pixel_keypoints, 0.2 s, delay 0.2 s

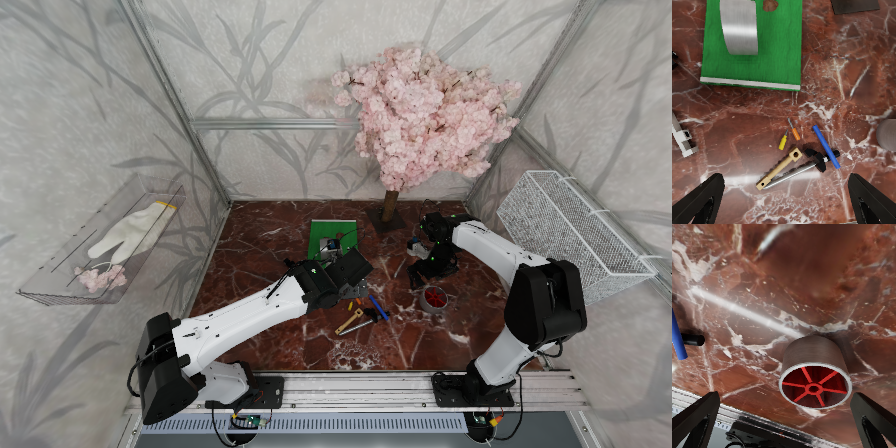R 289 185 746, -6 75 66, 91 -22 34, 95. L 17 166 653, 16 16 97, 98 -13 -14, 96. Camera 797, 0 -64 -77

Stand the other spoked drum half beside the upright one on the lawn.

R611560501586608498621594473 L499594500526585500486591500
